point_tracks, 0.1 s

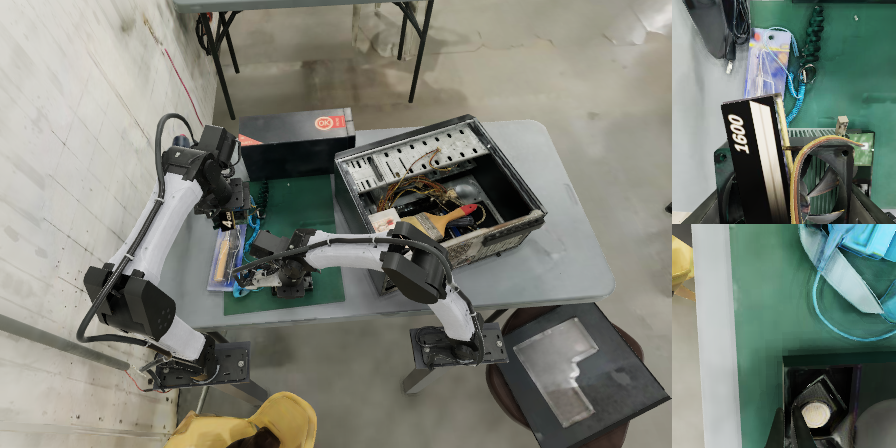R -131 167 989, -26 49 83, -12 -87 48, 3. L -252 -43 905, -3 22 98, 99 -11 6, 75. Camera 979, -1 -50 -87
0: (292.8, 271.0, 0.890)
1: (285.0, 293.9, 0.984)
2: (284.5, 285.2, 0.995)
10: (214.0, 189.7, 0.788)
11: (248.5, 203.3, 0.908)
12: (207.4, 207.6, 0.902)

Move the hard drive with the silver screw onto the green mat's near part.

0: (292.6, 273.2, 0.897)
1: (286.0, 295.4, 0.992)
2: (285.6, 288.0, 1.002)
10: (214.0, 189.7, 0.788)
11: (247.1, 203.5, 0.908)
12: (209.0, 207.5, 0.902)
